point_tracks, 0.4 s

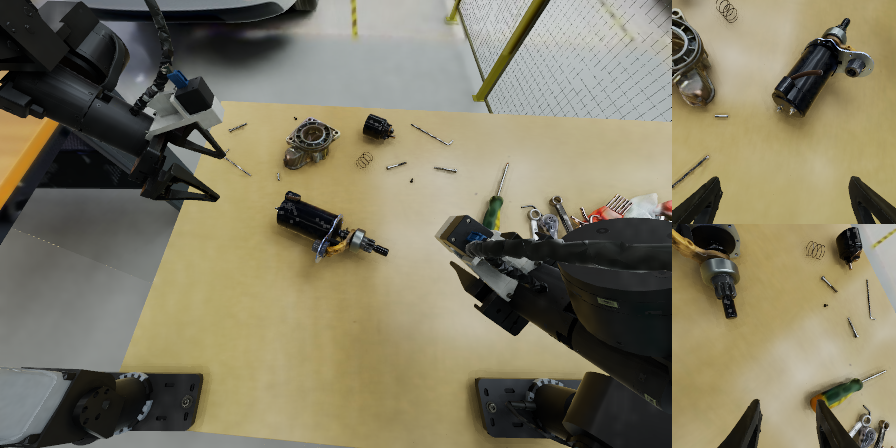R 183 43 324, -20 -27 94, 59 -80 -10, 41. L -193 -81 372, 62 35 70, 16 82 -55, 93. Camera 450, -1 -41 -91
0: (567.2, 308.0, 0.211)
1: (454.6, 272.6, 0.328)
2: (483.4, 237.5, 0.321)
10: (117.1, 123.6, 0.289)
11: (208.9, 200.2, 0.341)
12: (218.0, 149.7, 0.404)

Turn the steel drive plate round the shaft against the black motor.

0: (508.5, 321.9, 0.241)
1: (421.2, 279.4, 0.354)
2: (442.5, 245.2, 0.341)
10: (175.3, 129.4, 0.334)
11: (233.9, 207.8, 0.370)
12: (261.0, 158.6, 0.430)
